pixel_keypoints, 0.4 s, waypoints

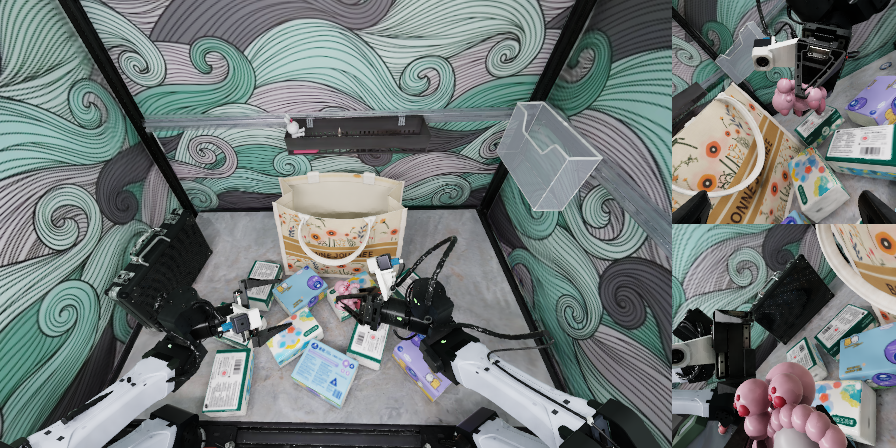R 18 162 629, -93 -17 34, 34 0 94, 37. L -119 173 622, 95 -22 20, 24 97 -7, 94. Camera 802, -4 -68 -73

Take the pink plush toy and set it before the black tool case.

R556636484498621488500616434 L388647481451669472442590459
